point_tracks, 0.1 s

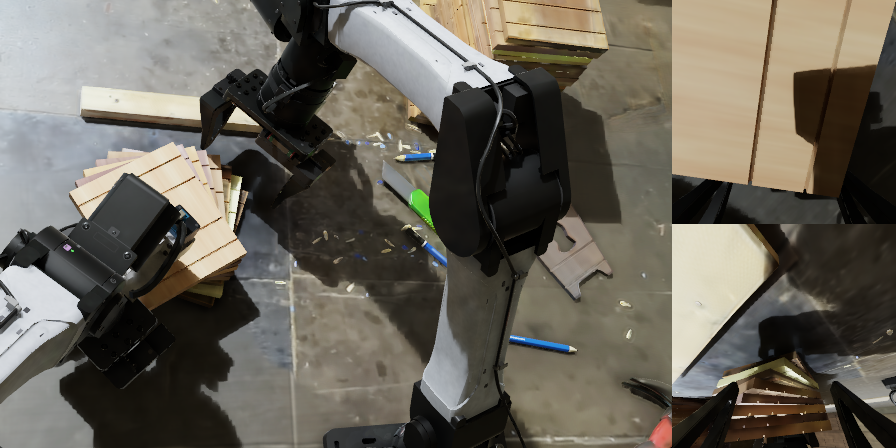R -96 -58 1048, -48 62 62, 77 64 -5, 95. L -220 85 952, -9 18 98, 69 72 -7, 95. Camera 972, 31 -37 -87
0: (296.5, 87.8, 0.974)
1: (203.2, 134.3, 1.051)
2: (286.6, 203.7, 1.045)
10: (86.0, 299.8, 0.834)
11: (146.0, 357.6, 0.947)
12: (65.0, 270.1, 0.956)

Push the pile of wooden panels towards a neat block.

0: (287.6, 94.7, 0.997)
1: (194.8, 133.6, 1.074)
2: (274.6, 204.2, 1.073)
10: (91.7, 296.3, 0.853)
11: (152.9, 347.6, 0.968)
12: (71.9, 262.8, 0.974)
